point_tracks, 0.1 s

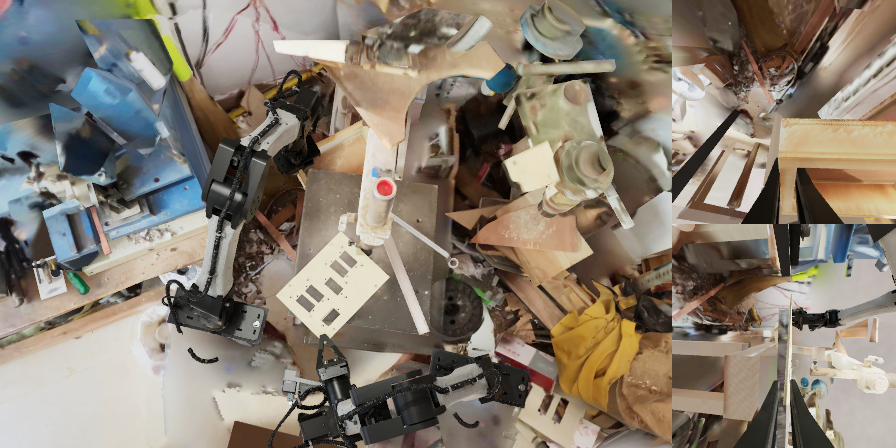R -25 253 1403, -28 -89 35, -2 -36 -93, 11. L -90 -132 1551, 3 36 93, 88 -45 14, 14. Camera 1419, -1 -27 -96
0: (340.2, 395.0, 1.361)
1: (324.6, 341.8, 1.418)
2: (324.0, 339.1, 1.389)
10: (293.7, 145.2, 1.439)
11: (304.6, 165.8, 1.553)
12: (292.1, 172.0, 1.548)

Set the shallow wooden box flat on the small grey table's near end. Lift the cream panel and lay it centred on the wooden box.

0: (340.6, 393.5, 1.363)
1: (325.5, 339.0, 1.408)
2: (325.0, 337.8, 1.389)
10: (294.6, 145.3, 1.441)
11: (302.9, 166.4, 1.555)
12: (295.5, 170.0, 1.552)
